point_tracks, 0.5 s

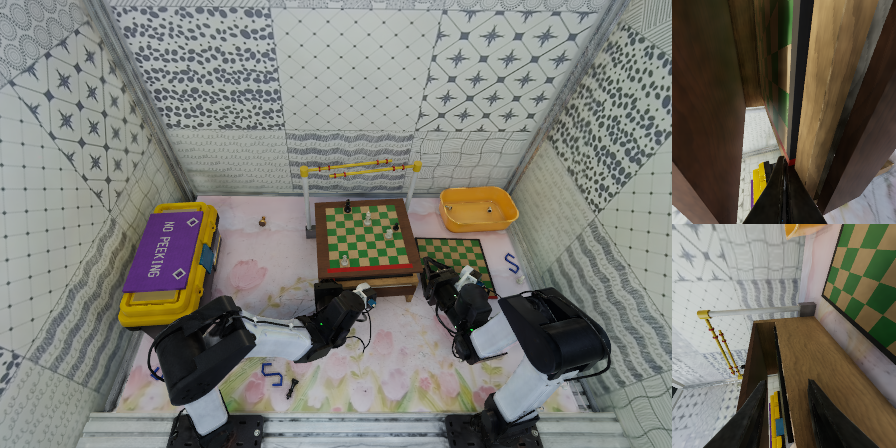R 245 115 890, -32 -64 70, 0 74 67, 40. L -24 145 856, -9 -53 85, 2 85 53, 0. Camera 879, 1 -63 -78
0: (451.5, 302.3, 0.805)
1: (428.6, 259.1, 0.870)
2: (424.6, 273.8, 0.910)
10: (330.4, 314.6, 0.755)
11: (327.0, 282.5, 0.862)
12: (326.8, 276.7, 0.851)

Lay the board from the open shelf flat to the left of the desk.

0: (451.6, 302.3, 0.805)
1: (428.7, 259.1, 0.870)
2: (424.6, 273.7, 0.910)
10: (358.7, 314.5, 0.755)
11: (351.8, 283.0, 0.863)
12: (352.0, 277.1, 0.852)
